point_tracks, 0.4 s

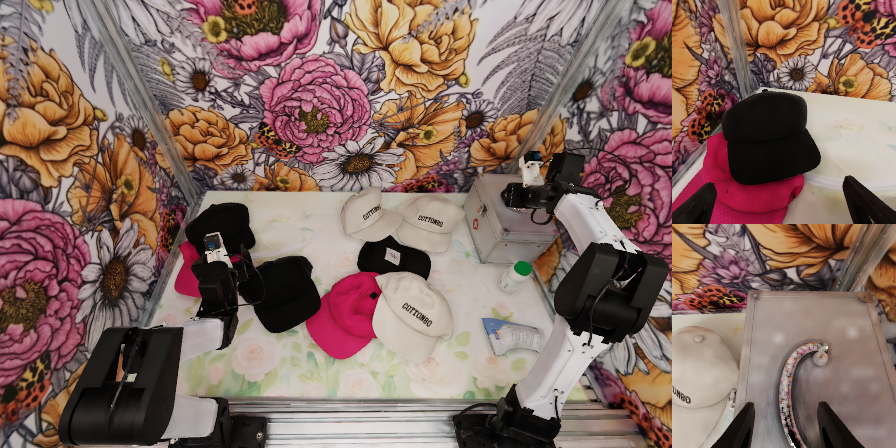R 510 -84 852, 3 -14 99, 100 4 -2, 46. L -297 77 782, -30 -57 77, 95 -22 21, 93. Camera 795, 0 -64 -76
0: (539.4, 196.8, 0.733)
1: (500.8, 194.4, 0.852)
2: (523.8, 195.2, 0.851)
10: (224.5, 285.9, 0.690)
11: (245.6, 248.0, 0.794)
12: (201.5, 258.2, 0.769)

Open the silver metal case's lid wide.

0: (534.6, 197.6, 0.753)
1: (499.9, 195.7, 0.872)
2: (516.9, 196.1, 0.871)
10: (224.5, 285.8, 0.690)
11: (245.6, 247.9, 0.794)
12: (201.5, 258.1, 0.769)
